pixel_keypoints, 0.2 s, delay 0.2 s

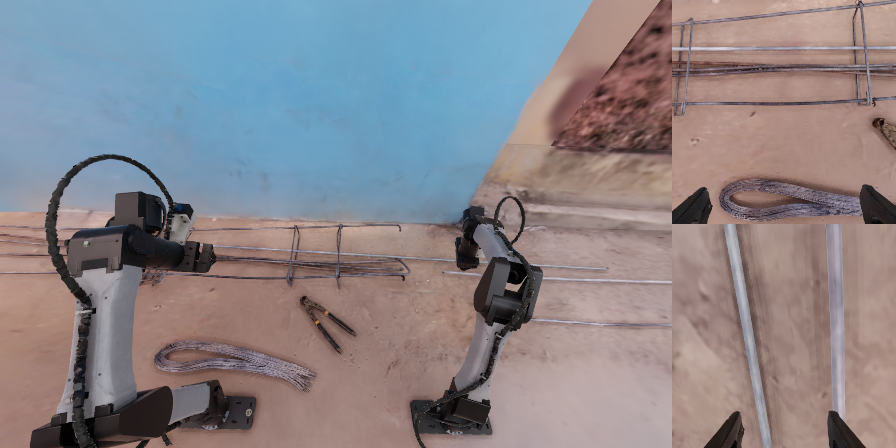R 465 136 928, 23 54 81, -17 84 -51, 56. L -346 83 613, -2 20 98, 100 6 1, 93. Camera 828, 2 -65 -76

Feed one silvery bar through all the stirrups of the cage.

R669541471667547464676581451 L326544500
